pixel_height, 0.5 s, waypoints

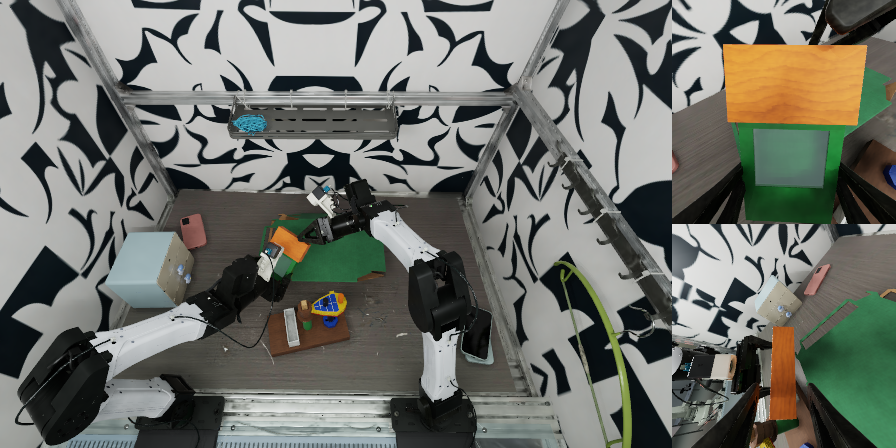R -75 688 500, -92 40 -6, 27 72 64, 49. L -157 758 443, 36 52 78, 85 15 -50, 86. Camera 914, 1 78 62, 100 -1 0

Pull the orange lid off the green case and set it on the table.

R294239216502505503499 L276268157500500500460
